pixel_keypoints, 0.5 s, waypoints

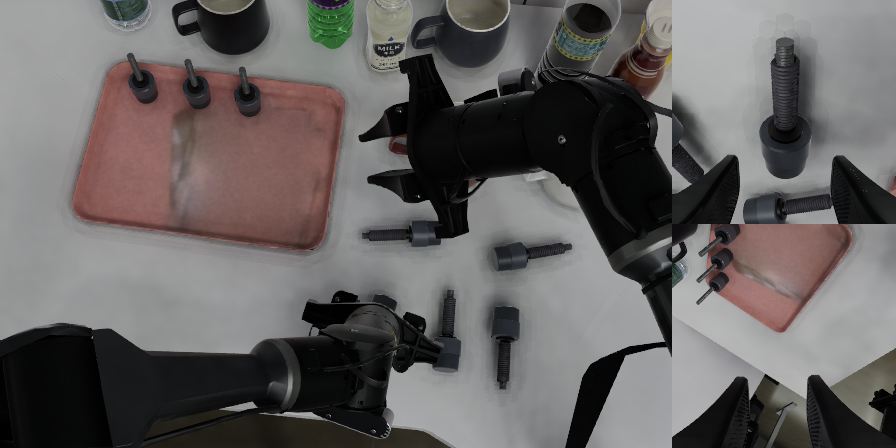R 39 -59 722, -57 3 82, 22 97 12, 29. L 46 105 918, 13 -7 99, -95 -31 10, 49. Camera 950, 0 -34 -94

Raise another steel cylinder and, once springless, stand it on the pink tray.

R642375500537354500551444500 L529682536524640530555656534
